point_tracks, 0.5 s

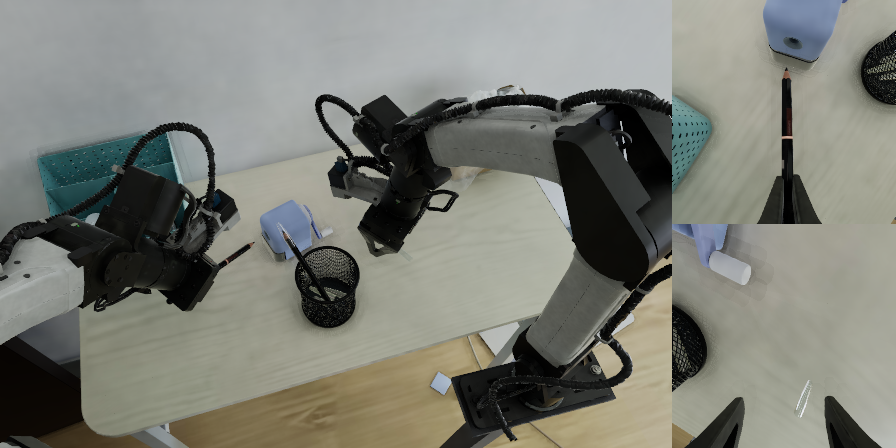R 76 20 803, -16 54 83, 53 -66 53, 58. L -182 70 725, 28 18 94, 78 53 -33, 6. Camera 740, 0 -54 -84
0: (406.1, 191.3, 0.704)
1: (372.7, 253.9, 0.782)
2: (396.6, 220.1, 0.824)
10: (155.1, 264.9, 0.612)
11: (213.5, 279.2, 0.721)
12: (200.5, 268.8, 0.729)

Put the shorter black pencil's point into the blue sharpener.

0: (375.5, 160.0, 0.721)
1: (334.0, 237.5, 0.759)
2: (322.0, 188.5, 0.820)
10: (155.2, 265.0, 0.612)
11: (212.0, 278.0, 0.722)
12: (202.1, 270.1, 0.728)
